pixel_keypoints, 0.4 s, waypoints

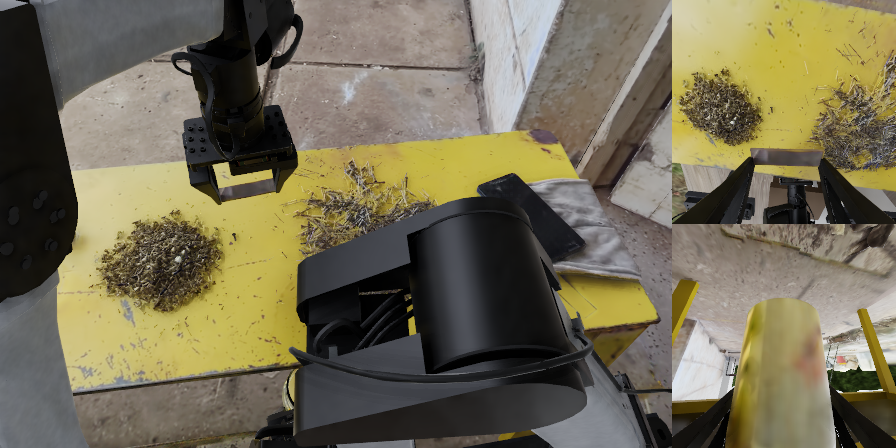R -23 226 655, -23 -9 97, -94 27 -20, 83. L -103 -42 600, -2 59 81, 97 -20 17, 66. Camera 556, 0 -62 -79

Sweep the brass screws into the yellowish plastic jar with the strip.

R502841498513750496447785501 L402363634444465601387480609
